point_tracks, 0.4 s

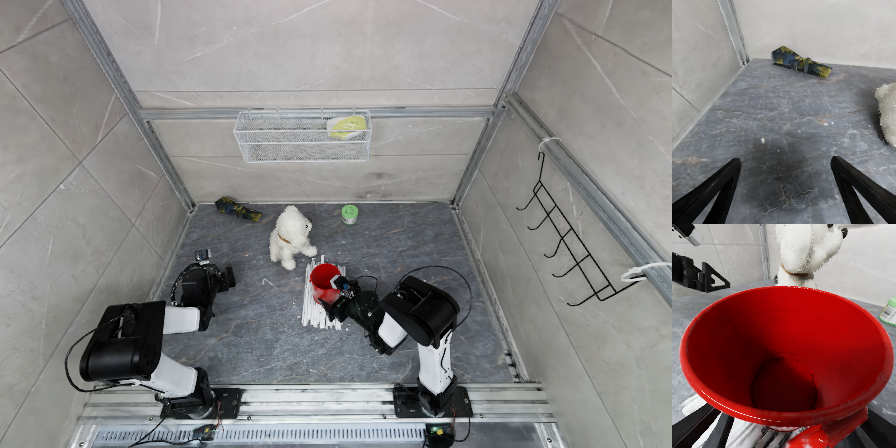R -14 221 913, -68 -33 66, 71 -53 46, 89. L -404 155 948, -17 -37 91, 98 -15 12, 94. Camera 891, -1 -65 -76
0: (358.5, 312.0, 0.834)
1: (319.1, 303.4, 0.888)
2: (343.3, 281.6, 0.938)
10: (207.0, 291.0, 0.838)
11: (233.2, 267.2, 0.955)
12: (198.4, 272.9, 0.941)

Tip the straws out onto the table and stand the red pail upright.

0: (351.4, 316.8, 0.844)
1: (319.8, 307.2, 0.920)
2: (335.0, 293.7, 0.950)
